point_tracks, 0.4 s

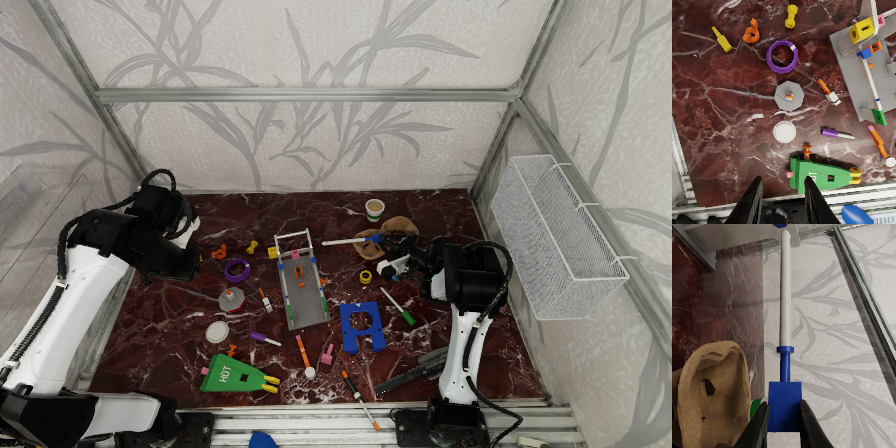R 134 46 977, -80 -44 40, 8 -75 -66, 23. L -313 98 725, 4 36 93, 99 11 -8, 31. Camera 892, 0 -63 -78
0: (420.5, 260.3, 0.929)
1: (381.5, 245.4, 0.992)
2: (384.1, 234.6, 0.963)
10: (159.8, 254.6, 0.613)
11: (200.8, 271.5, 0.723)
12: (178.0, 268.7, 0.727)

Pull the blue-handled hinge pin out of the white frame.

0: (429.6, 272.2, 0.893)
1: (394.4, 249.4, 0.964)
2: (397.0, 243.6, 0.955)
10: (159.7, 254.6, 0.613)
11: (200.4, 271.5, 0.723)
12: (178.2, 268.7, 0.727)
